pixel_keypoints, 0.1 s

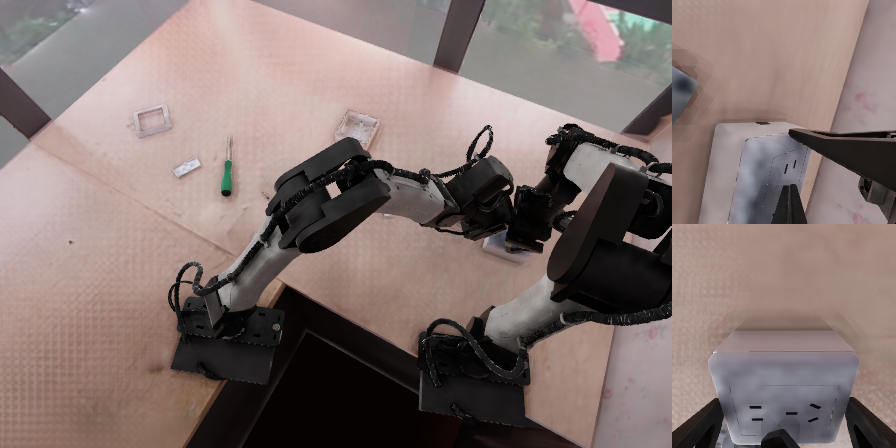R 373 15 756, 0 46 89, -38 82 -42, 86. L 355 2 752, 81 23 54, 58 -38 -72, 0. Camera 733, 0 -45 -90

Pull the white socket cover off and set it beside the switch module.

R707466499681483495674538504 L631487517669505515661511515
